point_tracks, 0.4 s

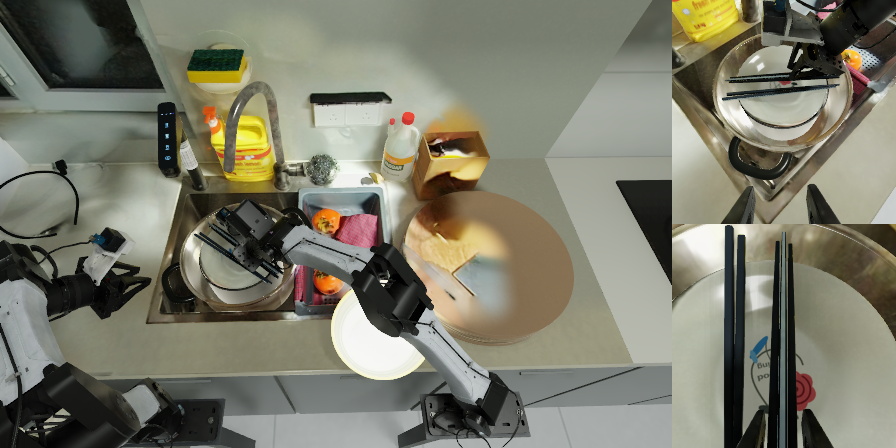R -217 63 941, -46 14 88, 59 -69 42, 25. L -379 102 731, 48 -10 87, 76 55 -36, 35. Camera 1059, 1 -54 -84
0: (262.2, 244.9, 0.836)
1: (242.0, 256.0, 0.932)
2: (254.6, 242.8, 0.951)
10: (71.0, 292.6, 0.627)
11: (147.2, 285.6, 0.721)
12: (130.8, 268.3, 0.741)

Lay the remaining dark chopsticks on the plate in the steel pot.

0: (262.4, 248.0, 0.849)
1: (242.1, 260.0, 0.943)
2: (254.1, 246.9, 0.963)
10: (70.8, 292.4, 0.627)
11: (147.1, 285.5, 0.721)
12: (130.7, 268.2, 0.741)
